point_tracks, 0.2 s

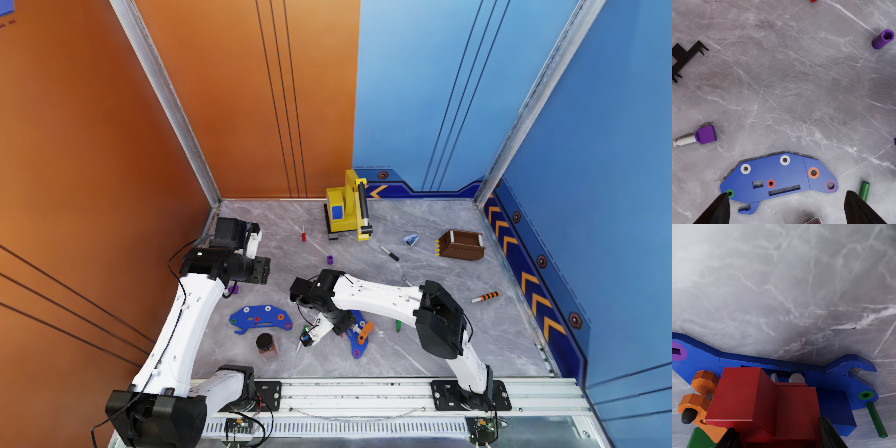R 14 286 812, 17 54 82, -61 -60 52, 42. L -221 126 755, 7 22 97, 99 11 -10, 68. Camera 874, 0 -65 -76
0: (333.7, 309.3, 0.713)
1: (347.5, 329.5, 0.796)
2: (334.5, 312.9, 0.828)
10: (237.2, 267.1, 0.638)
11: (271.0, 271.8, 0.751)
12: (240.2, 267.9, 0.759)

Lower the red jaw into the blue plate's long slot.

0: (333.3, 309.7, 0.715)
1: (342.2, 324.0, 0.809)
2: (338.0, 318.6, 0.819)
10: (237.2, 267.0, 0.638)
11: (271.1, 271.8, 0.751)
12: (240.1, 267.9, 0.759)
